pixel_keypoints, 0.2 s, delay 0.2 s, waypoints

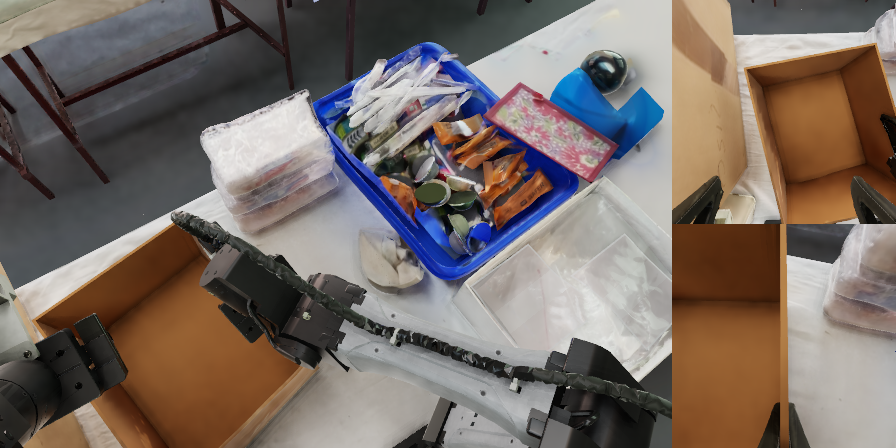R -125 88 689, -43 -6 90, 71 -64 29, 5. L -272 139 480, -22 2 97, 86 -46 21, 93. Camera 795, 0 -44 -90

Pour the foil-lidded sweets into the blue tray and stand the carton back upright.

R441622505409606507420591505 L172774500
